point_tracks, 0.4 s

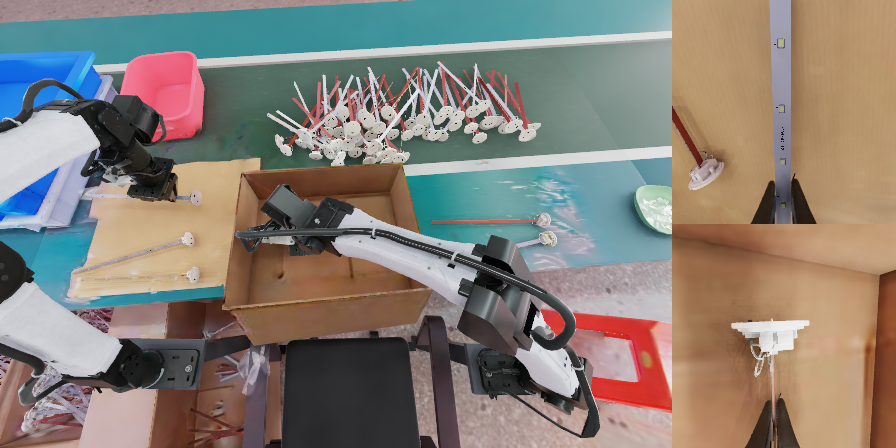R -103 27 611, -36 9 93, -6 -100 7, 2. L -408 -68 600, -13 37 92, 6 -92 38, 10. Camera 613, -1 -37 -93
0: (307.3, 231.8, 0.499)
1: (295.5, 239.1, 0.610)
2: (295.1, 230.4, 0.611)
10: (142.5, 168.2, 0.490)
11: (173.7, 191.3, 0.606)
12: (169.8, 201.8, 0.594)

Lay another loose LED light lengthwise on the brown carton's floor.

0: (308.2, 233.5, 0.505)
1: (295.6, 241.9, 0.613)
2: (295.2, 234.1, 0.616)
10: (142.6, 168.2, 0.490)
11: (173.1, 193.0, 0.604)
12: (170.5, 200.1, 0.596)
